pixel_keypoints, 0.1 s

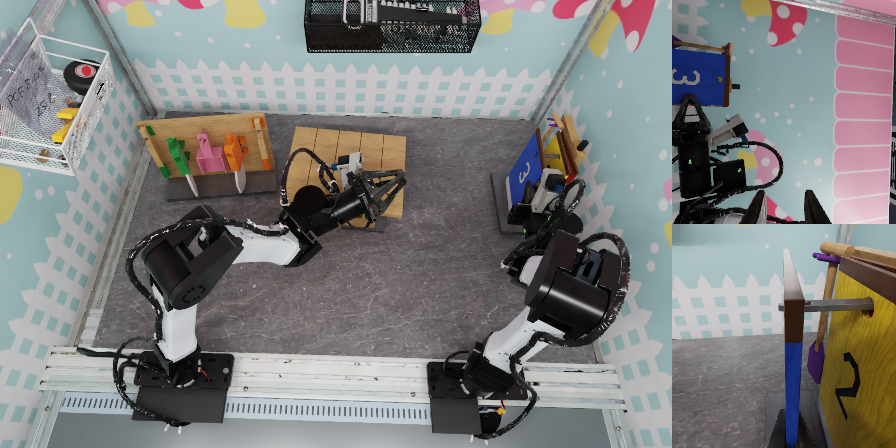R 439 -85 928, 11 -81 57, 99 10 -6, 4. L 121 -88 795, 88 -47 -2, -29 -51 -81, 23. Camera 922, 0 -48 -87

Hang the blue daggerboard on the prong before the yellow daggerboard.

R701509502689445502697445502 L508476500560422497564443503
